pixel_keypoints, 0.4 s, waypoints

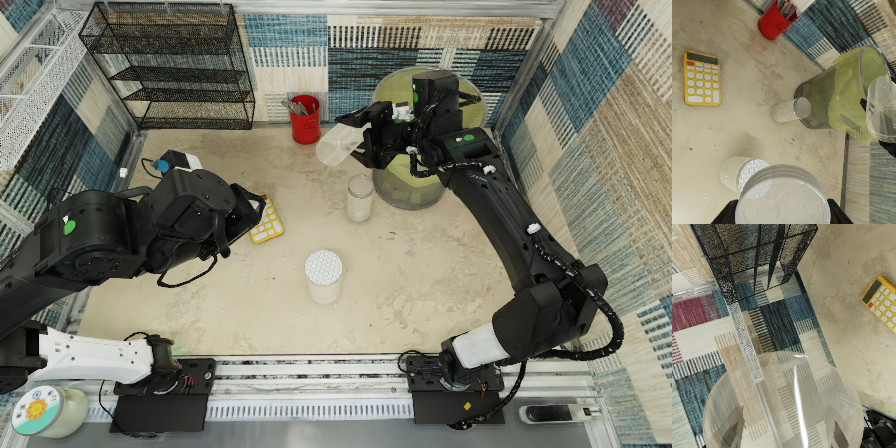R 16 -168 676, -82 -18 54, 21 78 59, 52. L -142 -19 575, 32 -25 91, 76 -51 -41, 55. Camera 842, 1 -52 -85

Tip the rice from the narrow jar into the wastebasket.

R545405502485397520487422475 L360512500418474515404491486
